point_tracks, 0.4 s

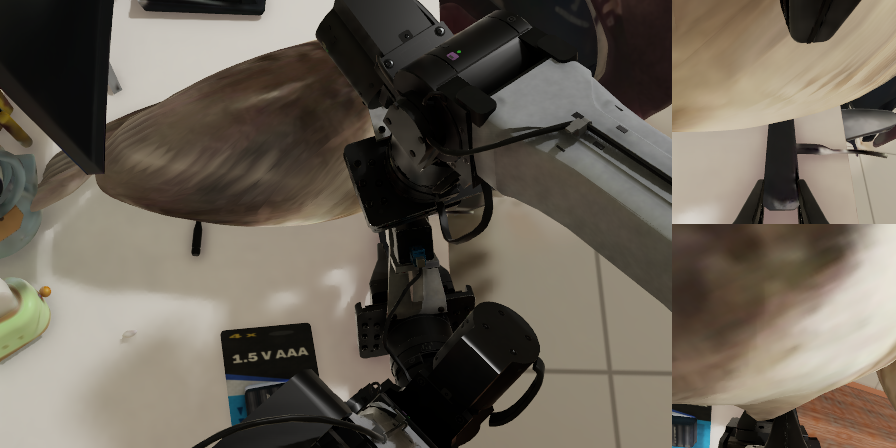R 60 -27 675, -4 18 98, 95 -31 10, 0. L 57 29 763, -15 -69 71, 99 -15 6, 24. Camera 727, 0 -38 -92
0: (429.4, 153.1, 0.557)
1: (396.0, 195.0, 0.674)
2: (418.5, 187.8, 0.676)
10: (424.9, 357.0, 0.678)
11: (419.4, 251.1, 0.765)
12: (373.4, 258.1, 0.762)

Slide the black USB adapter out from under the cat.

0: (427.2, 127.8, 0.560)
1: (390.4, 156.6, 0.678)
2: (413.0, 150.1, 0.680)
10: (433.3, 386.3, 0.666)
11: (413.1, 277.9, 0.752)
12: (392.0, 281.1, 0.751)
